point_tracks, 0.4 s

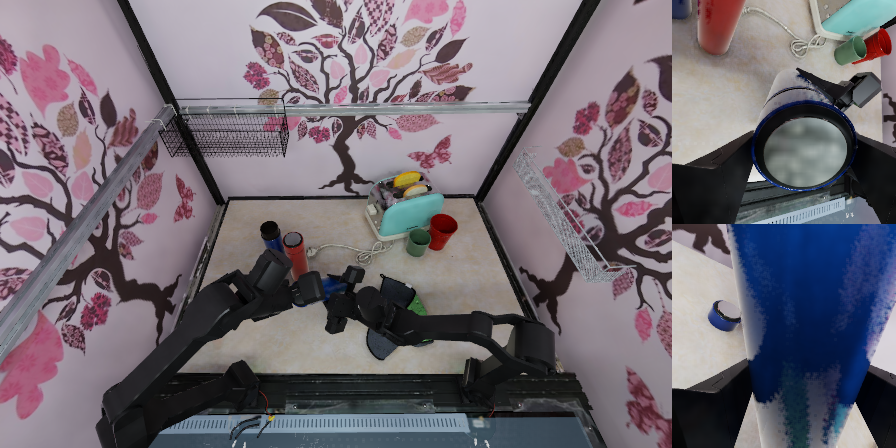R -27 182 776, -73 -30 62, 34 -94 -5, 58. L -80 170 651, 44 15 89, 85 -38 -36, 58. Camera 881, -1 -63 -77
0: (359.5, 308.0, 0.702)
1: (322.2, 300.3, 0.778)
2: (331.3, 274.9, 0.774)
10: (269.9, 299.9, 0.544)
11: (316.2, 290.1, 0.637)
12: (289.8, 299.3, 0.665)

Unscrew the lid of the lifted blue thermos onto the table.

0: (359.1, 308.5, 0.699)
1: (322.2, 298.3, 0.774)
2: (329.6, 277.6, 0.770)
10: (264.0, 300.4, 0.531)
11: (309.1, 290.3, 0.627)
12: (287.6, 299.3, 0.649)
